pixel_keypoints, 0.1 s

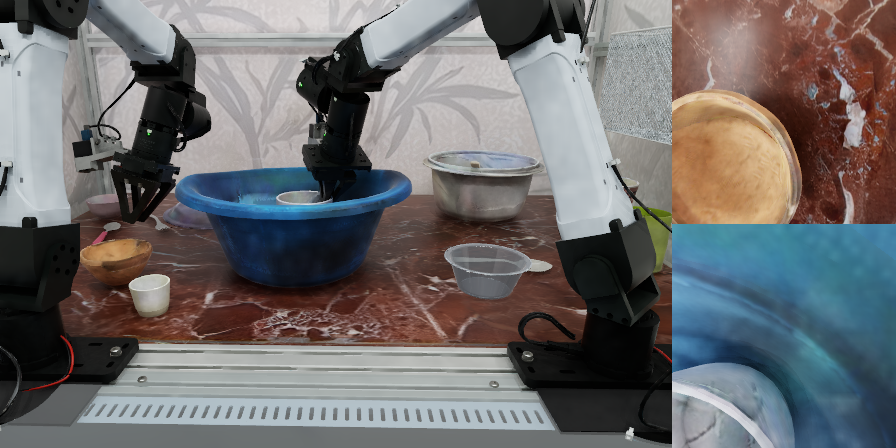R -15 -45 826, -20 76 62, 93 -6 37, 9. L -308 -14 736, -29 95 7, 2 -7 100, 36. Camera 303, 0 -95 -31

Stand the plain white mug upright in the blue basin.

R505366502484456506495455502 L321374499308486499292488499
